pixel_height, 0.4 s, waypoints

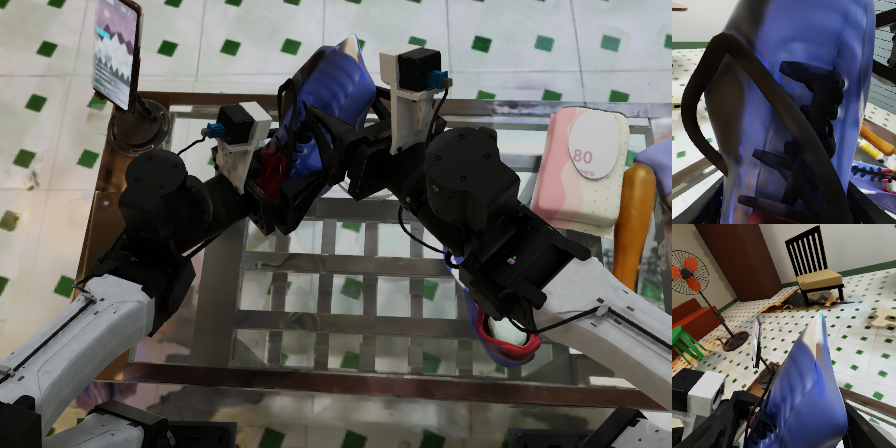R -19 566 337, -61 15 78, 76 38 53, 75. L -73 667 333, 78 20 59, 62 -19 -76, 79. Camera 869, -5 94 35, 100 5 0

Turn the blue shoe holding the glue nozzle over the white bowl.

R320077285505505508499 L303156203500501500461
